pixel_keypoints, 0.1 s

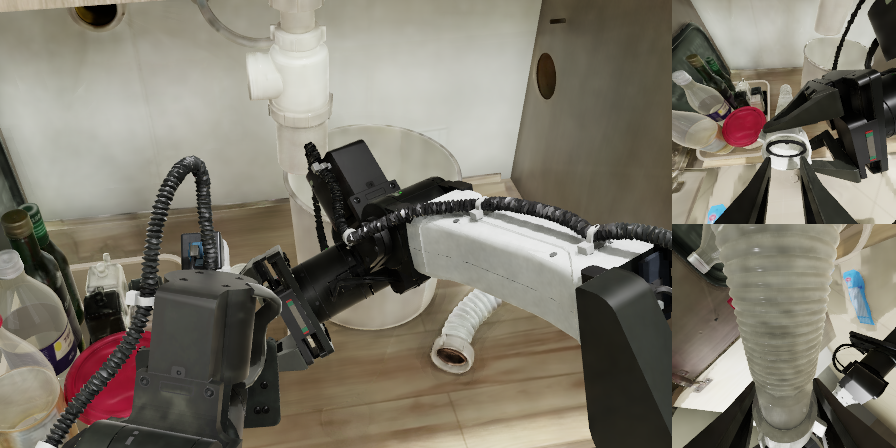R -104 108 656, -88 48 -4, 47 87 10, 55. L -100 110 619, -8 -12 99, 100 -6 7, 29. Camera 772, 0 -76 -65

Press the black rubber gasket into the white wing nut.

R501582499376653503394702496 L370760505416681504354687504
